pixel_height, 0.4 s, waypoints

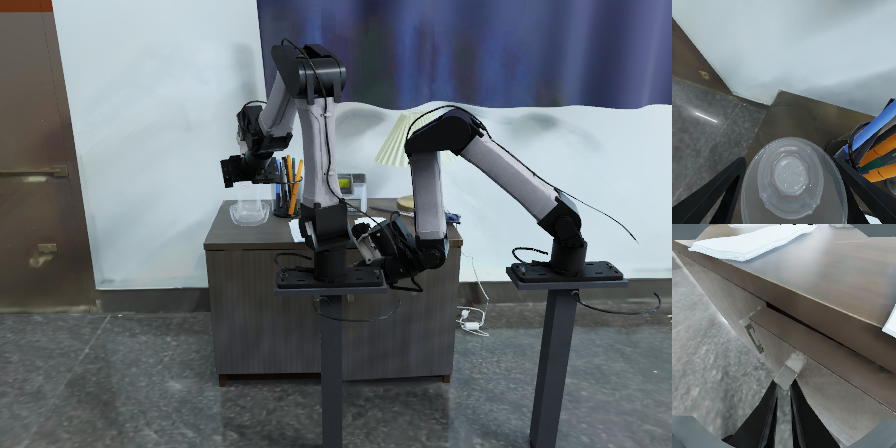R 36 597 1236, -59 48 65, 74 2 67, 14. L -227 414 1417, -32 60 73, 92 3 38, 89. Camera 691, 0 35 94, 100 1 0

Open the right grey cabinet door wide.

R357289094502472498493 L249177295498500499501
